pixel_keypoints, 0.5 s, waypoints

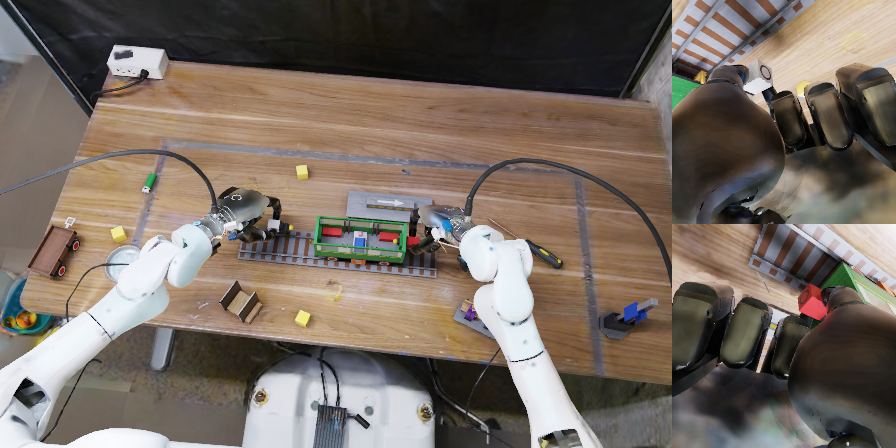R 161 38 1137, -53 39 75, -17 82 -55, 17, tips 37 -144 241, 38 -171 241, 32 -137 144, 51 -142 133, 63 -144 118. L -133 3 1164, 34 36 87, 6 -93 36, 17, tips -39 152 232, -40 179 233, -17 148 143, 1 156 132, 19 161 122. Camera 1135, 0 -44 -90

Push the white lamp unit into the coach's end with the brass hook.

R614493500576521496574533504 L430480489456506487455519492t500500500i500500500
